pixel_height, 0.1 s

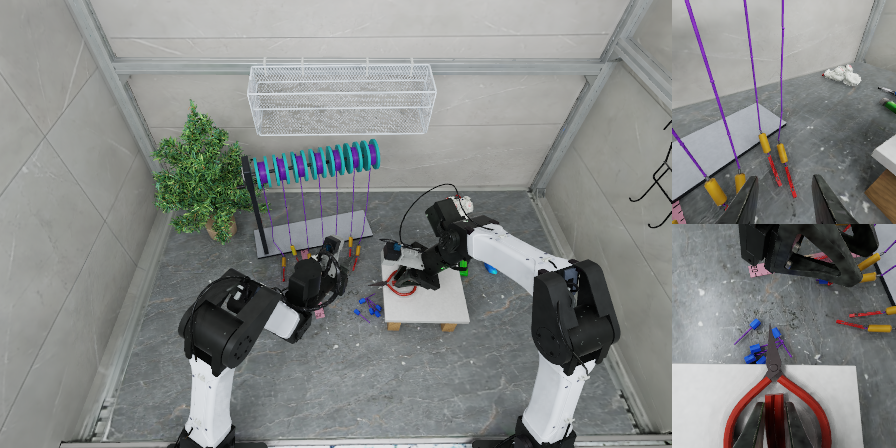R 150 792 478, -61 79 0, 0 0 100, 14. L 18 799 551, 51 22 83, 86 -2 -52, 41. Camera 895, 0 77 64, 100 0 0

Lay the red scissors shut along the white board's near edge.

R399282102500500500486 L332262114497501503511
